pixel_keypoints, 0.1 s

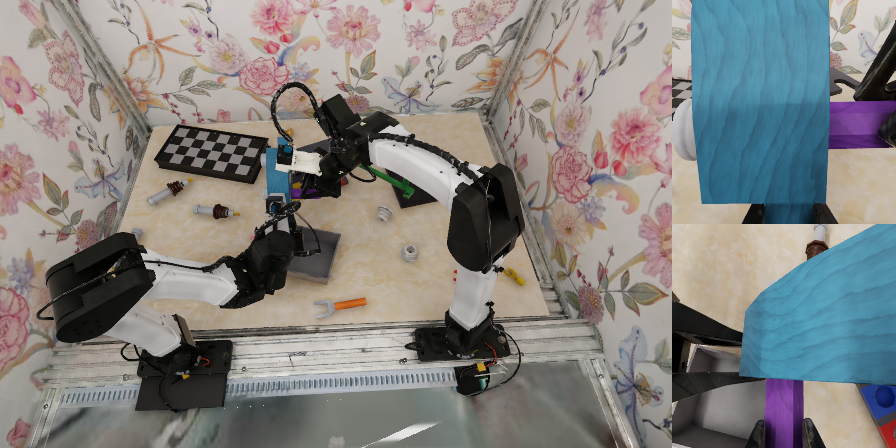R -68 -75 796, -61 39 69, 2 -86 51, 21. L -116 -26 827, 6 -73 68, 100 3 -5, 24. Camera 834, -3 -53 -85

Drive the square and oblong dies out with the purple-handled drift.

R508411500474457507474445494 L441544501453484501445483499
